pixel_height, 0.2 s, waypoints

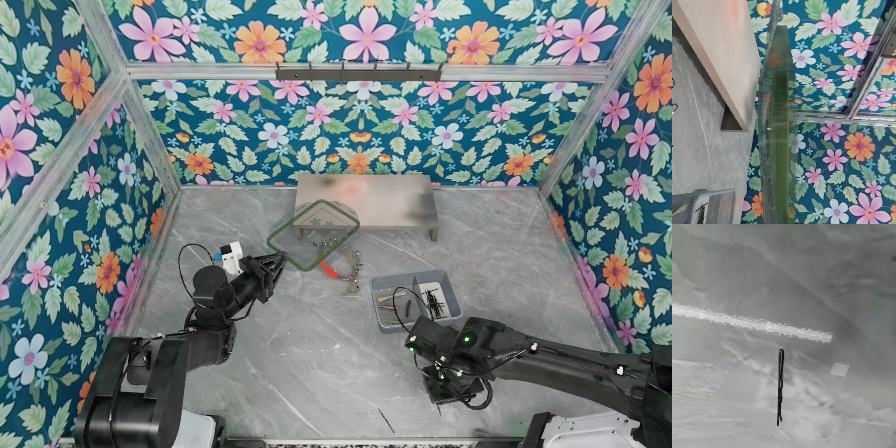R 219 828 230, 2 100 -1, 98 -2 20, 32. L -115 703 475, 64 10 77, 6 -99 9, 11. Camera 886, 0 78 63, 100 0 0

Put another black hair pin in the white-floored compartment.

R442396054501503501501 L282258183500500500489
